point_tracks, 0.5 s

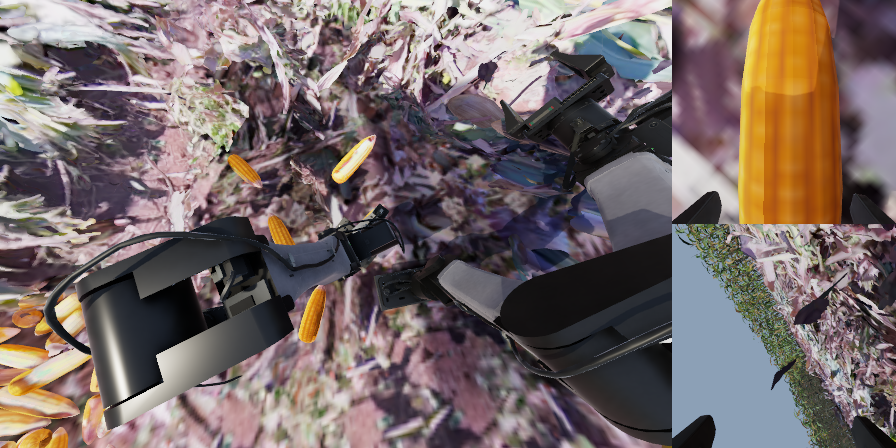R 344 -248 386, -31 -85 42, -44 52 73, 80. L 60 40 606, 21 -11 97, 77 63 -10, 75. Camera 715, 7 -26 -96
0: (583.7, 129.4, 0.335)
1: (564.8, 52.8, 0.349)
2: (502.2, 109.4, 0.422)
10: (351.4, 247.8, 0.490)
11: (371.0, 249.5, 0.602)
12: (344.3, 227.7, 0.611)

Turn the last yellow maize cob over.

0: (583.7, 129.4, 0.335)
1: (565.0, 52.6, 0.349)
2: (502.0, 109.5, 0.422)
10: (349.1, 215.5, 0.406)
11: (373.6, 224.6, 0.516)
12: (342.1, 199.7, 0.527)
